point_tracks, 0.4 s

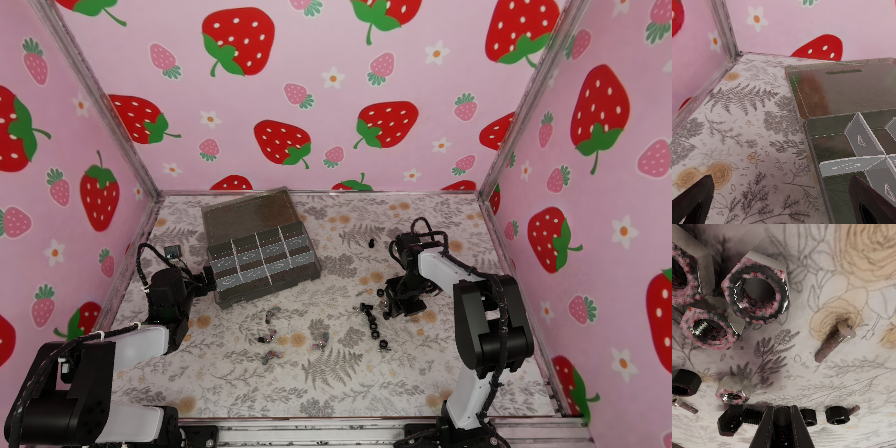R 153 232 914, -24 69 69, 40 71 -58, 13. L -389 118 917, -21 -45 87, 98 -15 15, 95. Camera 892, 0 -63 -78
0: (411.7, 286.2, 0.832)
1: (391.1, 306.4, 0.924)
2: (397.3, 317.2, 0.905)
10: (180.8, 297.4, 0.813)
11: (211.5, 265.0, 0.926)
12: (166.3, 272.6, 0.908)

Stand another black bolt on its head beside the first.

0: (410.4, 267.4, 0.793)
1: (396.9, 289.9, 0.890)
2: (401.4, 296.2, 0.879)
10: (180.8, 297.3, 0.813)
11: (211.5, 265.0, 0.926)
12: (166.3, 272.5, 0.908)
